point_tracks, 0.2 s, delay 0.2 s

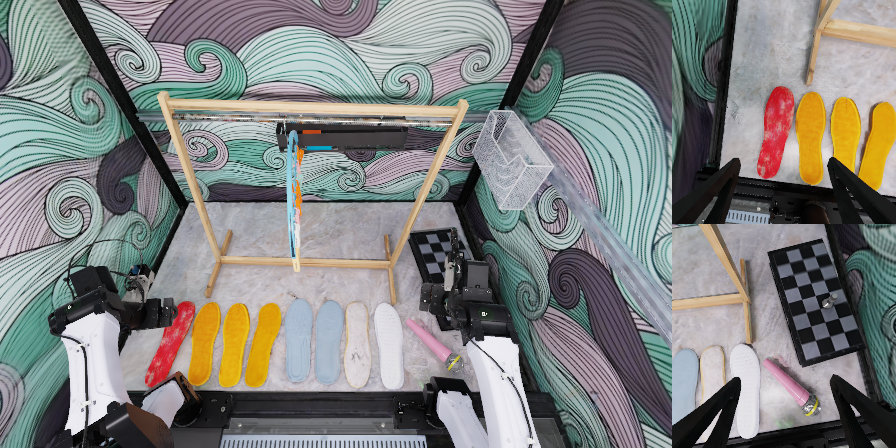R 271 181 743, 9 7 99, 99 10 -10, 89. L -456 230 745, -5 29 96, 99 -10 8, 90. Camera 877, -1 -65 -76
0: (459.2, 305.5, 0.624)
1: (421.9, 293.1, 0.748)
2: (466.1, 298.5, 0.738)
10: (125.3, 315.3, 0.631)
11: (177.9, 312.3, 0.750)
12: (132.7, 317.8, 0.741)

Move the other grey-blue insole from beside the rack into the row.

0: (470.7, 300.2, 0.614)
1: (430.7, 286.1, 0.739)
2: (475.8, 291.6, 0.729)
10: (125.3, 315.3, 0.630)
11: (178.0, 312.3, 0.750)
12: (132.5, 317.8, 0.741)
